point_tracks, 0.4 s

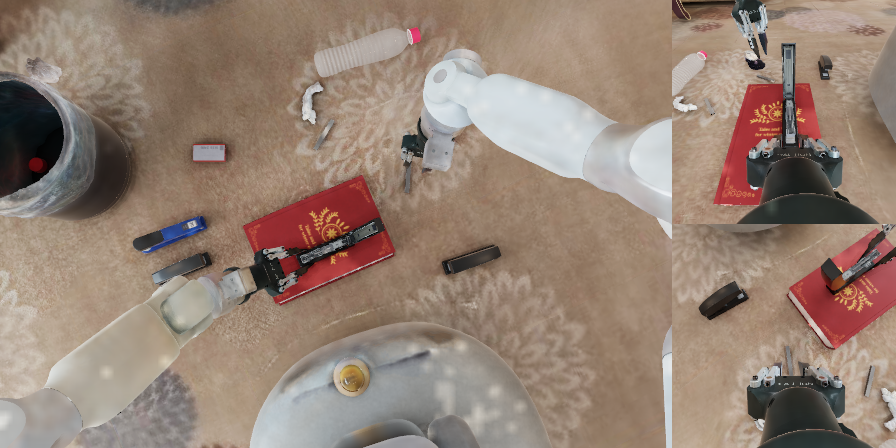R 161 -113 1038, -5 27 96, -98 -22 1, 32. L -61 70 1051, 65 -22 73, 39 92 -7, 31. Camera 1120, 1 -7 -100
0: (429.0, 143.2, 0.923)
1: (427.9, 171.0, 1.038)
2: (403.0, 165.4, 1.038)
10: (262.5, 275.3, 0.963)
11: (311.3, 269.6, 1.049)
12: (301.6, 246.6, 1.053)

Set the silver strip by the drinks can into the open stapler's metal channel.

0: (428.5, 141.2, 0.940)
1: (429.3, 163.5, 1.057)
2: (405.5, 161.7, 1.057)
10: (262.5, 275.3, 0.963)
11: (308.4, 262.6, 1.051)
12: (304.6, 253.6, 1.052)
